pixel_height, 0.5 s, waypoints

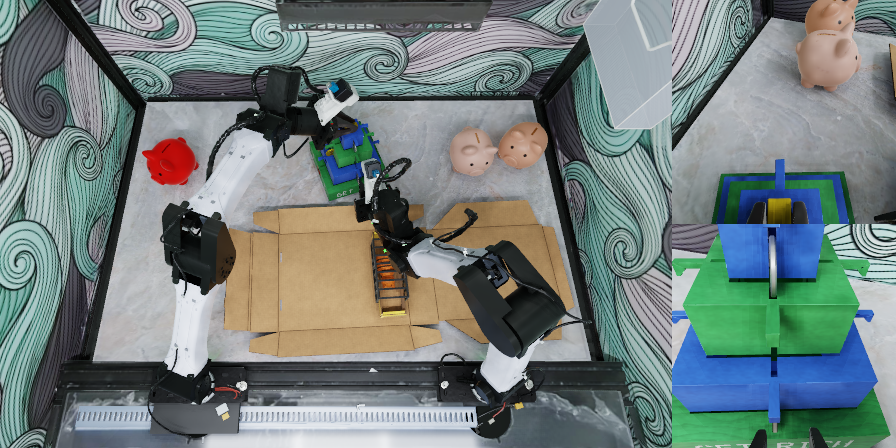R 68 807 405, -27 40 87, 96 0 30, 20. L 28 709 497, 83 48 28, 33 -2 -94, 12. Camera 893, 0 94 35, 100 0 0

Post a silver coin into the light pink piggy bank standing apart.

R364184085498496500501 L350126184500500500488
